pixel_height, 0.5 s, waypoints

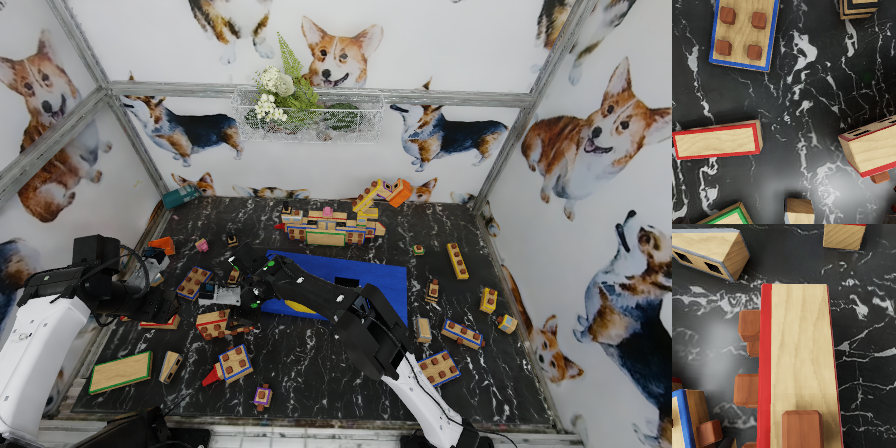R -250 733 314, -63 74 -22, -18 14 97, 44. L -387 637 306, 7 93 37, 98 -1 -18, 85. Camera 803, 2 76 65, 100 -2 0

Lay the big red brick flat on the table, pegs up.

R270307188432568480456 L204299181530584499501
